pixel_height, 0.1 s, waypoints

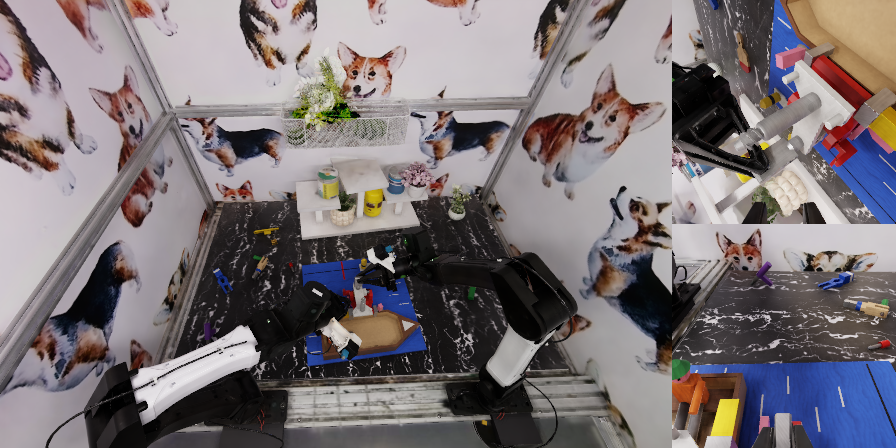R 61 715 428, -96 26 -12, -12 2 99, 8. L 10 691 338, 59 59 55, -59 78 -21, 21. Camera 863, -1 75 66, 100 2 0

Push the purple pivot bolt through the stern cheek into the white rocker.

R360280137501500502492 L344305172500500499499
